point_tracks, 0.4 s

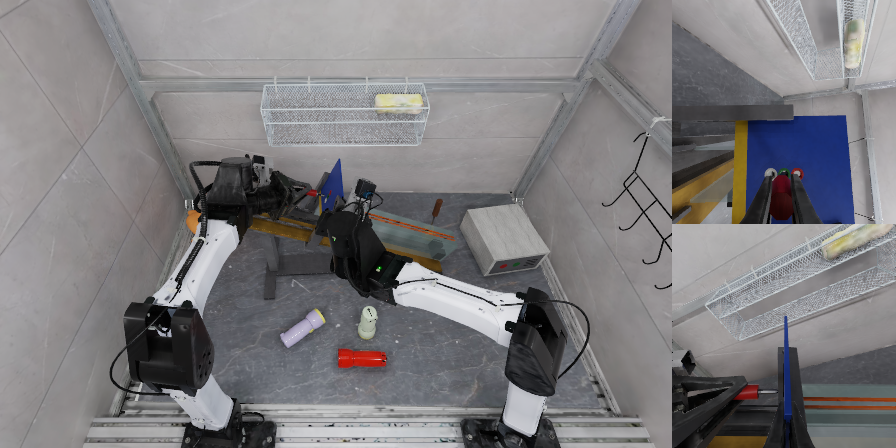R 7 -51 755, -10 -70 71, 91 23 35, 4. L -73 -80 809, 72 -24 65, 42 -59 -69, 16. Camera 896, 0 -63 -77
0: (345.8, 241.0, 0.670)
1: (334.2, 199.5, 0.751)
2: (344.1, 202.3, 0.759)
10: (260.6, 199.8, 0.731)
11: (307.6, 184.8, 0.797)
12: (302.1, 194.8, 0.821)

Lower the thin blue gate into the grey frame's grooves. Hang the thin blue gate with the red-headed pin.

0: (345.8, 241.0, 0.670)
1: (335.0, 199.8, 0.752)
2: (343.3, 202.1, 0.759)
10: (264.0, 200.6, 0.733)
11: (309.4, 187.8, 0.804)
12: (306.3, 193.4, 0.818)
